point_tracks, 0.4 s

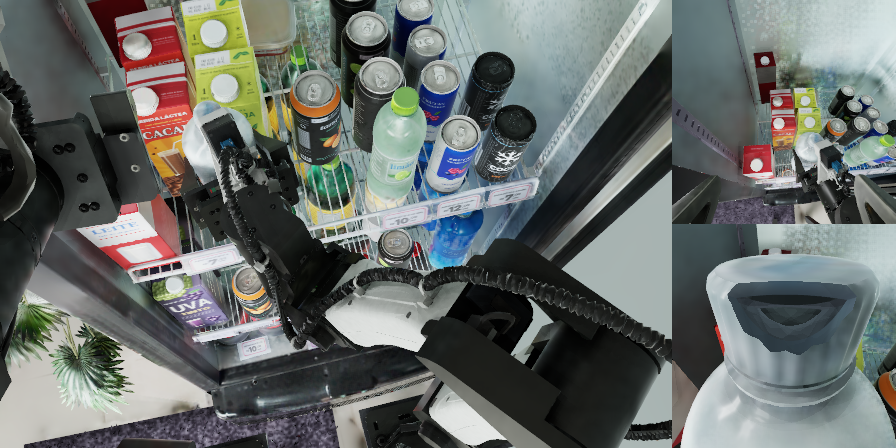R -128 -82 709, -46 -71 53, 88 -44 16, 73. L -187 -71 415, -9 -59 80, 99 -15 0, 94. Camera 1210, 0 -36 -93
0: (264.3, 228.0, 0.645)
1: (184.0, 169.4, 0.701)
2: (259.5, 134.2, 0.716)
10: (-11.3, 223.8, 0.318)
11: (138.1, 103.8, 0.415)
12: (-33.4, 129.9, 0.414)

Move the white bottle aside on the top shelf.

0: (271.8, 240.2, 0.665)
1: (211.5, 182.7, 0.735)
2: (252.3, 161.4, 0.742)
10: (-11.4, 223.5, 0.318)
11: (138.1, 103.6, 0.415)
12: (-33.4, 129.6, 0.414)
